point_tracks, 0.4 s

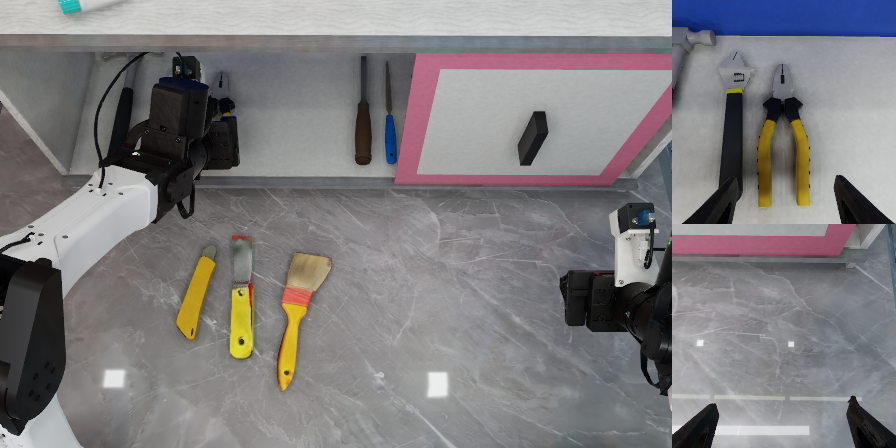R 342 77 796, 1 -18 98, 100 0 -1, 92. L -189 -136 907, 4 -37 93, 100 0 -4, 70. Camera 879, -1 -42 -91
0: (647.9, 314.0, 0.678)
1: (558.2, 284.3, 0.796)
2: (646.0, 284.1, 0.796)
10: (185.4, 152.5, 0.795)
11: (237.3, 131.0, 0.905)
12: (176.6, 131.1, 0.908)

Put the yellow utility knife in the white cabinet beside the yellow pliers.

0: (648.0, 313.9, 0.677)
1: (558.0, 284.3, 0.796)
2: (646.2, 284.1, 0.795)
10: (177.9, 185.0, 0.770)
11: (232.0, 156.8, 0.879)
12: (169.7, 157.2, 0.883)
